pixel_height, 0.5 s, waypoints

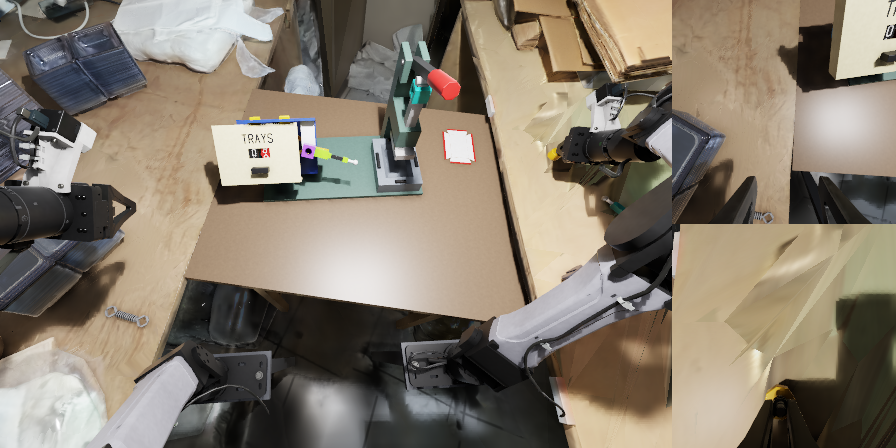R 519 504 415, 7 80 60, 99 0 -12, 11. L -320 372 193, 4 85 53, 100 0 -8, 45. Camera 599, 1 91 41, 100 -1 0

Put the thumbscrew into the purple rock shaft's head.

R577139129498500502489 L112206227500500500499
